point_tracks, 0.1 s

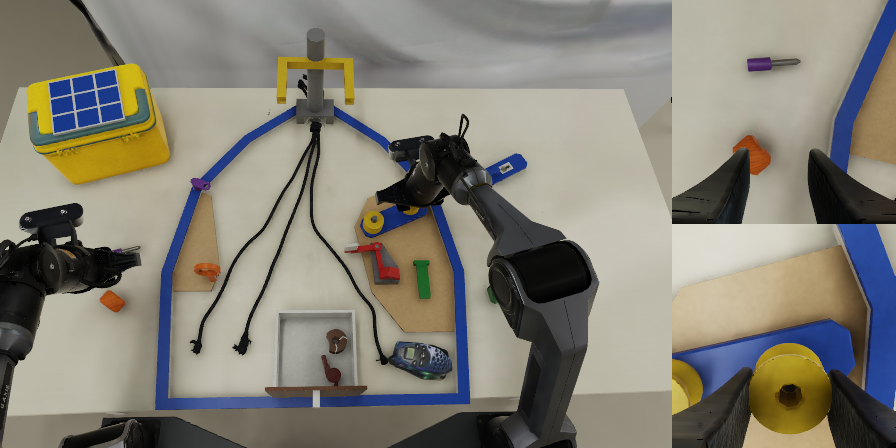R 149 -42 911, -7 28 96, 98 -14 12, 38. L -376 70 729, -12 8 99, 97 -19 14, 30. Camera 857, 5 -42 -90
0: (427.3, 180.1, 0.797)
1: (397.2, 205.0, 0.908)
2: (425.7, 200.9, 0.915)
10: (63.0, 269.9, 0.610)
11: (114.6, 265.0, 0.732)
12: (81.3, 271.4, 0.725)

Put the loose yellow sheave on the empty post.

0: (426.2, 182.5, 0.802)
1: (398.9, 206.5, 0.914)
2: (422.1, 203.1, 0.919)
10: (63.1, 269.9, 0.610)
11: (114.6, 264.9, 0.732)
12: (81.4, 271.4, 0.725)
